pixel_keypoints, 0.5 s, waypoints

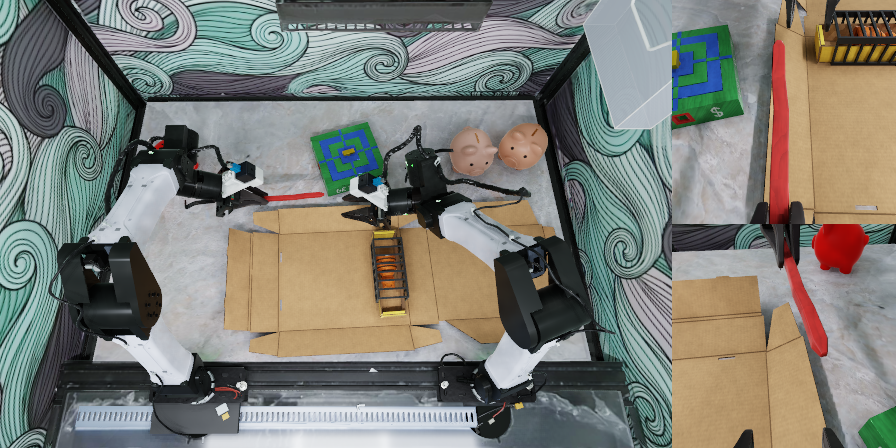R 26 -38 827, -93 8 35, 6 -93 36, 33. L -162 -55 820, 82 13 56, 9 93 -35, 9. Camera 893, 0 -35 -94

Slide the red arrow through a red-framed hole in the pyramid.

R548495493499469524517443518 L354428589407438590406428585
